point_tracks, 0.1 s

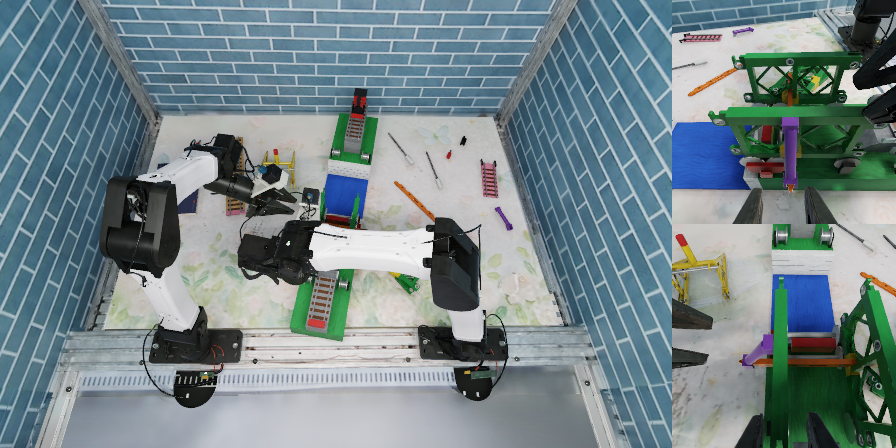R -48 15 807, 12 -34 93, 99 15 -7, 28. L -109 -44 863, 90 32 31, -15 87 -46, 28. Camera 890, 2 -49 -87
0: (302.9, 253.6, 0.696)
1: (303.5, 229.2, 0.809)
2: (324.8, 232.5, 0.806)
10: (240.2, 187.7, 0.826)
11: (287.7, 214.1, 0.852)
12: (291.9, 196.9, 0.874)

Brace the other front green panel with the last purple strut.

0: (300.4, 249.1, 0.656)
1: (301.9, 226.3, 0.772)
2: (326.6, 230.1, 0.766)
10: (241.1, 189.3, 0.830)
11: (288.2, 216.0, 0.852)
12: (292.7, 199.1, 0.876)
